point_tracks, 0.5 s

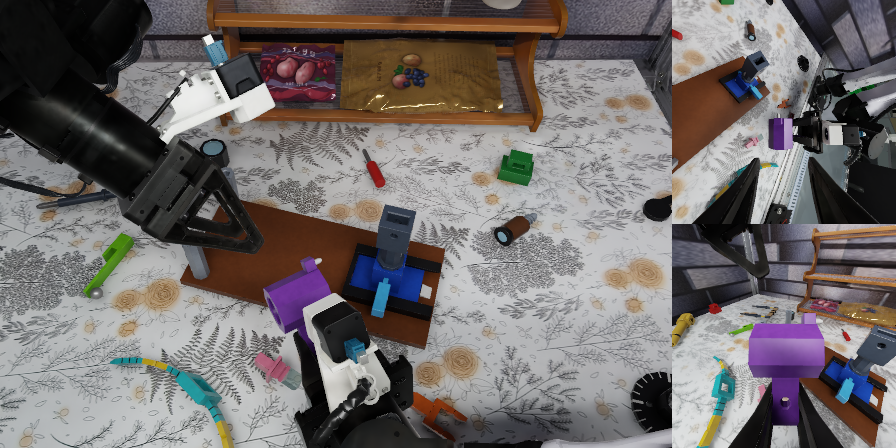R -20 109 502, -47 -55 69, 87 -39 29, 22. L -82 5 444, 71 54 46, 41 23 -88, 53. Camera 590, 1 -59 -81
0: (383.0, 448.3, 0.420)
1: (294.3, 351.2, 0.496)
2: (334.2, 330.8, 0.508)
10: (104.8, 141.0, 0.388)
11: (248.0, 240.9, 0.411)
12: (226.4, 219.9, 0.476)

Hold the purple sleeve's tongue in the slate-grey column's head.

0: (344.7, 422.1, 0.406)
1: (277.2, 305.1, 0.477)
2: (298.1, 299.2, 0.485)
10: (104.7, 140.6, 0.388)
11: (248.0, 240.5, 0.411)
12: (226.3, 219.6, 0.476)
